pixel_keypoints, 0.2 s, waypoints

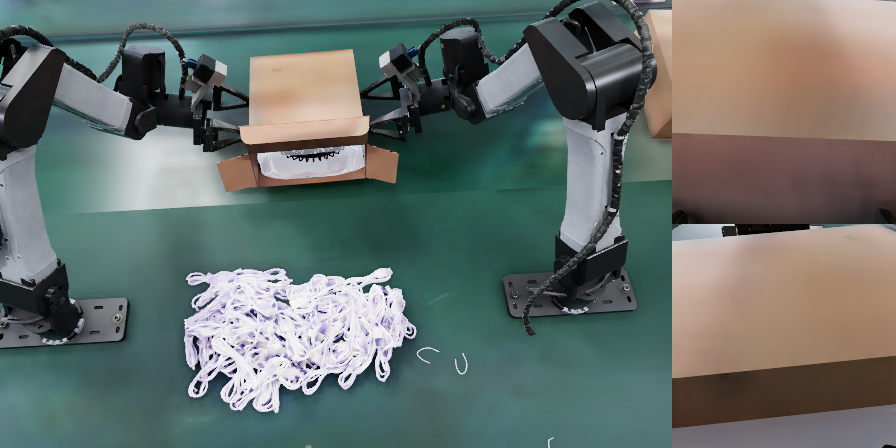R 58 -202 925, -97 16 20, -2 -81 58, 86. L -161 -190 929, 97 7 21, 8 80 -60, 85. Camera 809, -2 -43 -90

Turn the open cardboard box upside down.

R590290515527345516522284505 L351311512417359512421291503
